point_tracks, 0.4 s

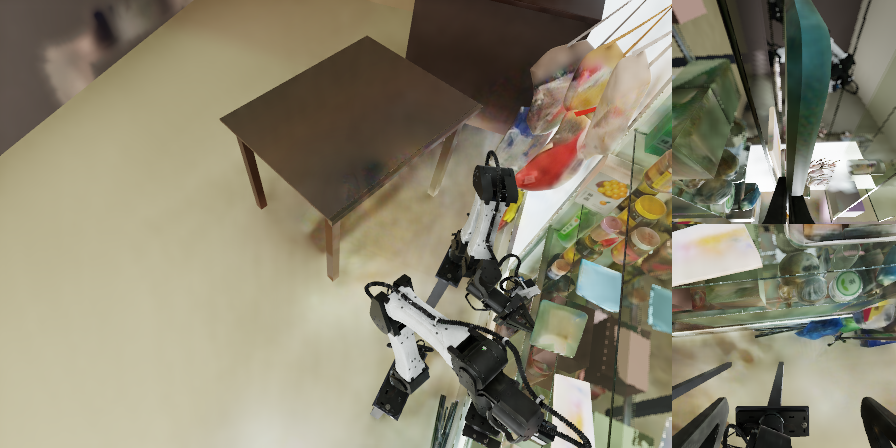R 331 406 808, 39 68 62, -52 72 -46, 94. L 522 278 1029, 72 59 -36, -3 -50 -86, 2. Camera 1315, 0 -53 -85
0: (487.1, 396.5, 0.733)
1: (504.3, 394.4, 0.834)
2: (486.2, 446.7, 0.781)
10: (493.9, 299.2, 1.072)
11: (535.2, 327.9, 1.019)
12: (531.8, 330.1, 1.038)

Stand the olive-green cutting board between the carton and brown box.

0: (487.1, 396.5, 0.733)
1: (504.3, 394.3, 0.834)
2: (486.2, 446.7, 0.781)
10: (473.7, 300.6, 1.100)
11: (512.3, 328.8, 1.056)
12: (510.5, 328.7, 1.075)
